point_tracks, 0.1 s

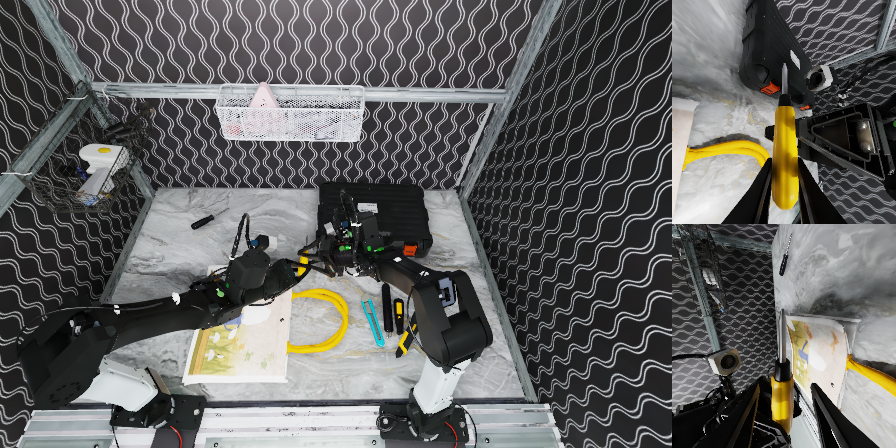R -77 90 870, -93 11 34, 33 62 71, 51. L -87 115 847, 64 -19 75, 60 -48 -64, 21. Camera 893, 3 -63 -78
0: (350.1, 254.7, 0.829)
1: (300.9, 250.8, 0.844)
2: (311.8, 265.9, 0.895)
10: (263.8, 284.6, 0.757)
11: (306.1, 266.2, 0.833)
12: (297.4, 272.6, 0.860)

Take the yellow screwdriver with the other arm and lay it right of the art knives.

0: (350.1, 253.7, 0.827)
1: (300.8, 249.8, 0.842)
2: (311.4, 264.4, 0.893)
10: (263.8, 284.5, 0.757)
11: (305.0, 267.0, 0.837)
12: (298.5, 271.8, 0.856)
